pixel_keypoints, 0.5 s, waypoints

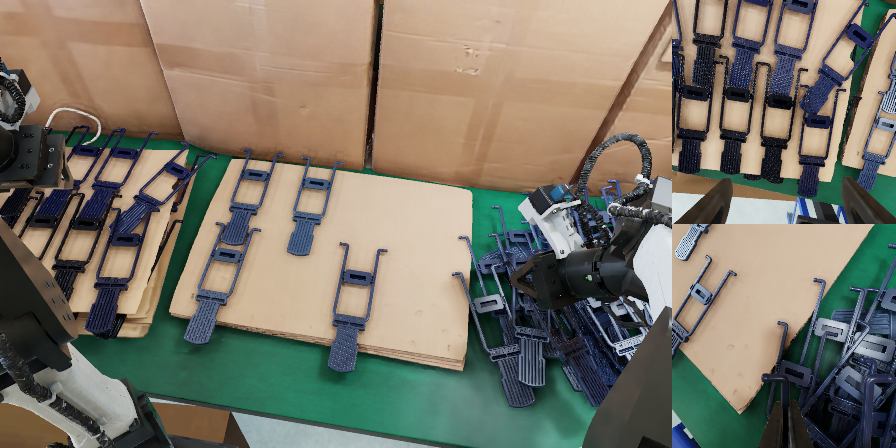R 253 76 707, -45 16 88, 87 -17 47, 5. L -387 -54 664, -1 30 95, 100 -6 3, 76. Camera 728, 0 -60 -80

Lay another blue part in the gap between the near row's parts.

R769560451681575460691570457 L145373502241436502163441501
